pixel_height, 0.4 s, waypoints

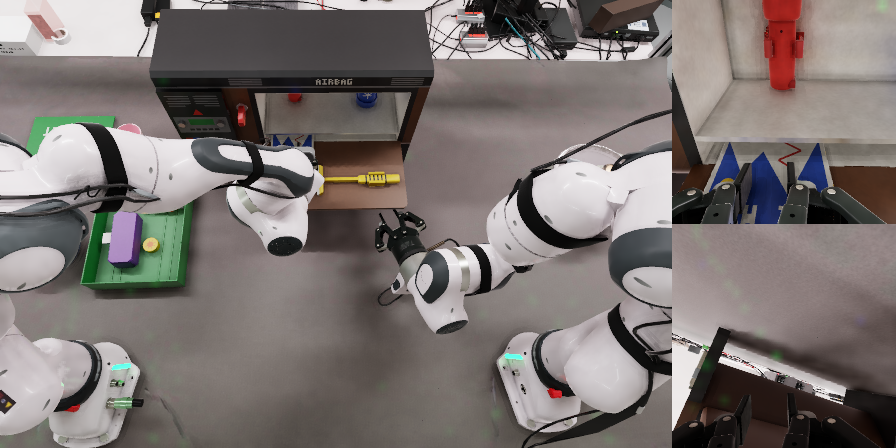R 168 954 432, -27 37 89, -86 32 -40, 35. L -87 879 582, -3 40 92, 100 -2 4, 33. Camera 1049, 3 92 39, 100 -3 0

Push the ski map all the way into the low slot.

R388214095500500500499 L295143161500501502501
